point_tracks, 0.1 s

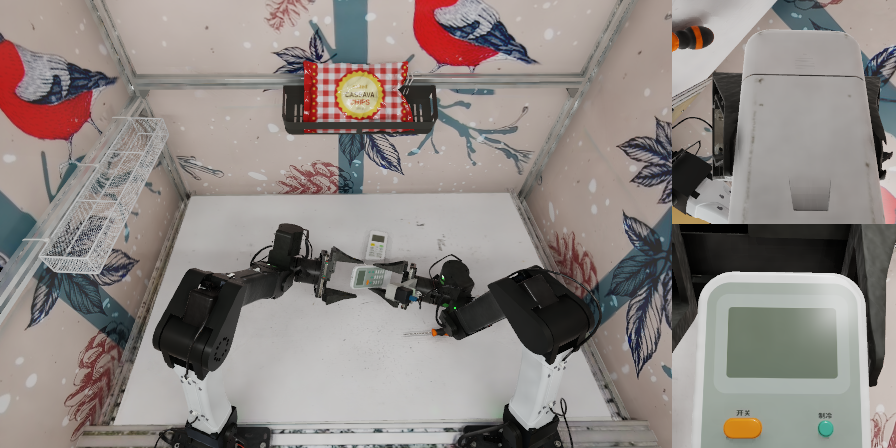R 96 129 872, -95 -22 22, 20 -97 -11, 56. L 45 130 849, 98 17 12, 19 -98 -10, 79. Camera 885, 0 -64 -77
0: (425.2, 289.9, 0.845)
1: (372.4, 292.0, 0.876)
2: (378.8, 262.2, 0.867)
10: (304.9, 270.7, 0.835)
11: (359.0, 258.5, 0.844)
12: (351.0, 298.7, 0.854)

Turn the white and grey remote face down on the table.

0: (425.2, 290.0, 0.845)
1: (372.9, 289.4, 0.875)
2: (378.3, 265.0, 0.868)
10: (305.3, 269.3, 0.836)
11: (359.2, 257.0, 0.846)
12: (351.4, 296.8, 0.856)
